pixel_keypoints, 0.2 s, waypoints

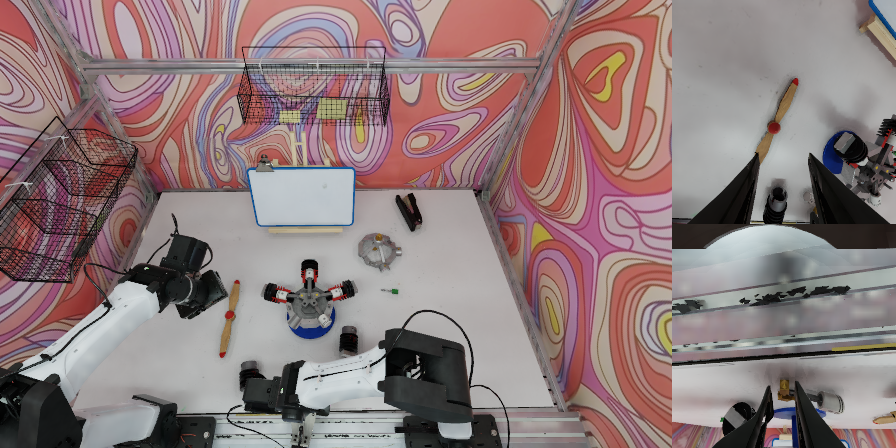R -59 386 800, 5 37 93, -99 -10 10, 21. L -292 177 834, 10 31 95, 85 -52 8, 48. Camera 881, 0 -64 -77

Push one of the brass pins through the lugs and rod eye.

R467757500481752500467748499 L355601500
